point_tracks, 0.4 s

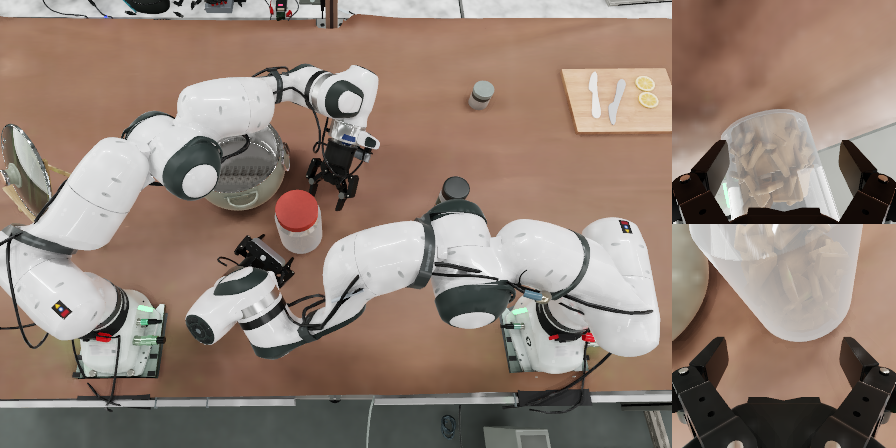R -149 62 1147, 30 -38 87, 78 63 1, 88. L -31 -54 1206, -29 90 32, 79 41 -46, 88. Camera 1148, 0 -39 -92
0: (255.6, 271.1, 1.042)
1: (260.5, 235.3, 1.146)
2: (293.8, 261.9, 1.147)
10: (337.4, 161.2, 1.167)
11: (340.4, 211.9, 1.182)
12: (309.0, 196.0, 1.231)

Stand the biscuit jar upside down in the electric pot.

0: (265.9, 264.6, 1.067)
1: (269.5, 229.7, 1.171)
2: (301.9, 255.9, 1.173)
10: (326.5, 171.1, 1.167)
11: (329.1, 221.9, 1.180)
12: (298.6, 205.3, 1.231)
